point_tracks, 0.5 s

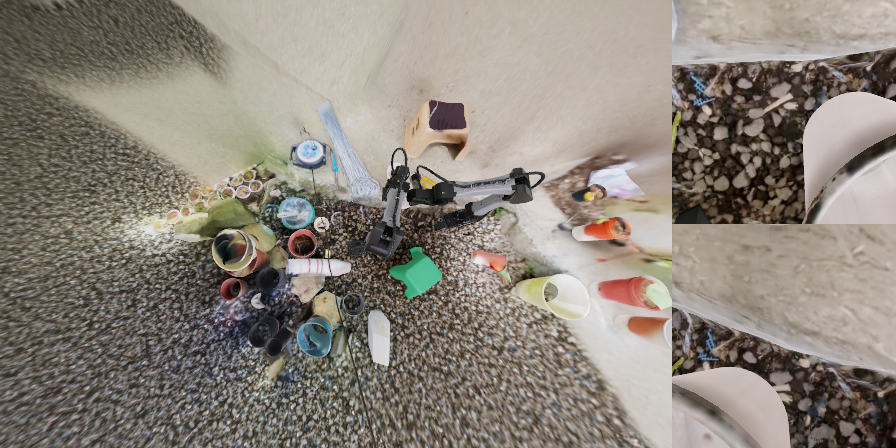R 384 -143 1016, -16 -20 97, 97 -24 11, 8. L 286 -135 997, 22 5 97, 97 5 -23, 30. Camera 1327, 0 -23 -97
0: (423.8, 198.1, 0.900)
1: (407.5, 197.0, 1.014)
2: (412.4, 195.8, 1.017)
10: (393.7, 192.6, 0.880)
11: (397.4, 197.5, 0.992)
12: (387.2, 197.3, 1.003)

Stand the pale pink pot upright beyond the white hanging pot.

0: (422.2, 197.0, 0.893)
1: (405.4, 195.0, 1.005)
2: (408.9, 194.5, 1.009)
10: (394.0, 190.6, 0.844)
11: (397.2, 195.1, 0.956)
12: (386.5, 195.8, 0.966)
